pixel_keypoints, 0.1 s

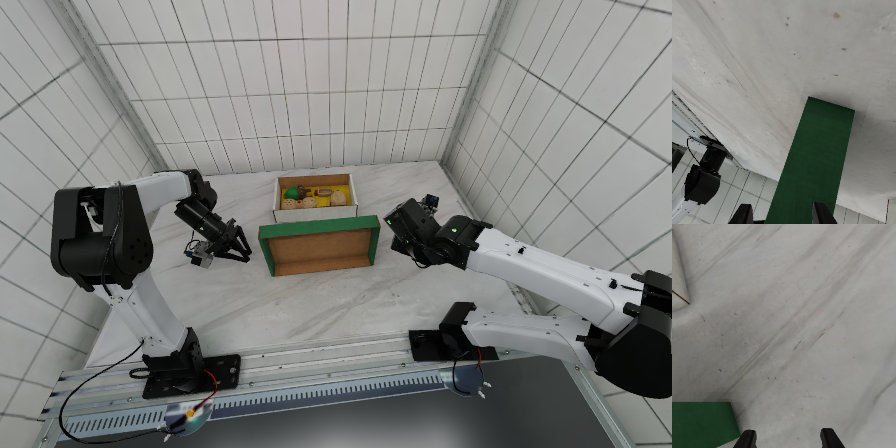R 191 39 676, 9 -6 99, 94 32 -7, 32. L -240 82 690, 62 66 43, -10 -47 88, 29. Camera 675, 0 -66 -75

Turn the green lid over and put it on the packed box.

R583507504560509504579530497 L374502499412537505409555495
